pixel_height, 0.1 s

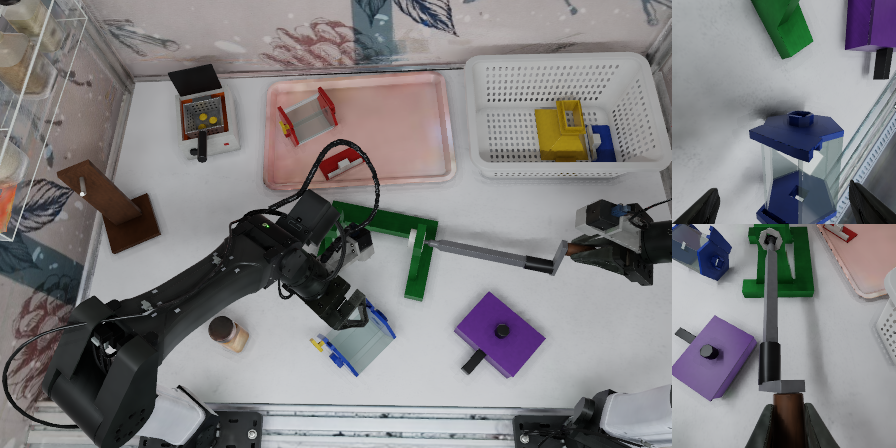R 312 741 268, -69 70 18, 25 0 97, 21. L -54 811 208, 45 87 -19, 62 -45 -64, 90. Camera 905, -8 91 40, 100 8 0

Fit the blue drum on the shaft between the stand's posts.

R581250164500500500489 L344317089492502500501
